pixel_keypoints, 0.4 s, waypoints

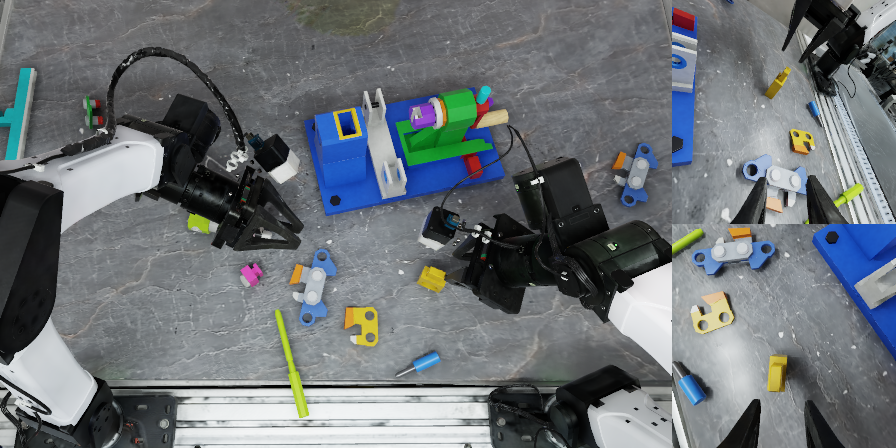R 157 56 744, -50 13 86, 34 -88 33, 32. L -58 11 755, 87 42 25, -8 63 -78, 30. Camera 815, 1 -32 -95

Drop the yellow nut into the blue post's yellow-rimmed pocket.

R713572530621600507629543505 L370454499453534497458494502
